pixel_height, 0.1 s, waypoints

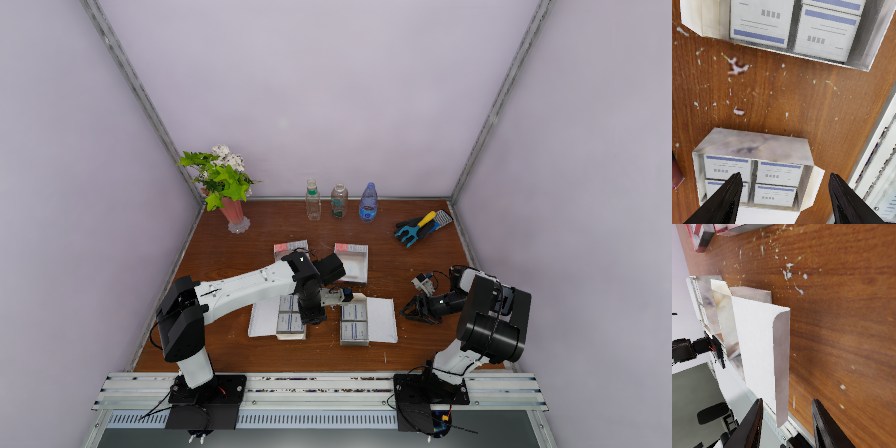R 218 816 311, -77 64 1, 64 77 -2, 36. L -62 769 300, 6 100 -1, 18 -2 -98, 59. Camera 889, 0 77 64, 100 0 0

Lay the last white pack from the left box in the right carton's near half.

R417312107499499500499 L295305135502490497500
